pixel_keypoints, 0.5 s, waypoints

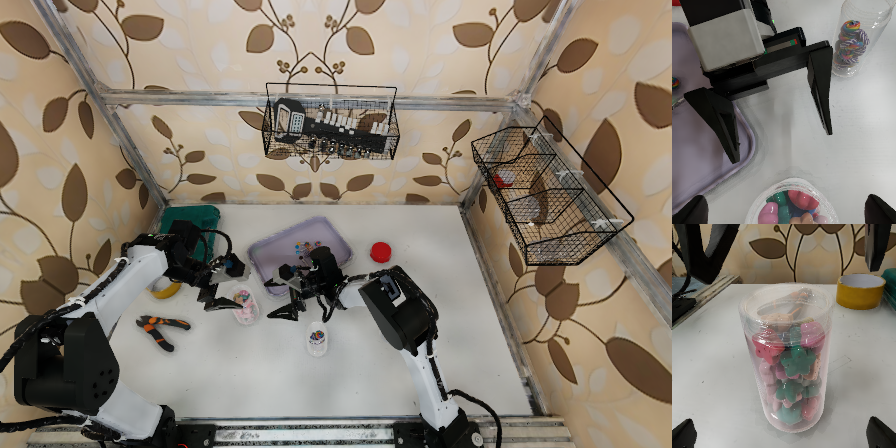R -180 206 829, -96 28 -4, -23 -70 67, 93. L -237 164 762, 69 44 57, -5 82 -58, 85. Camera 850, 2 -64 -77

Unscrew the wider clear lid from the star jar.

R472588492433637487428577488 L352564502388628490401568506
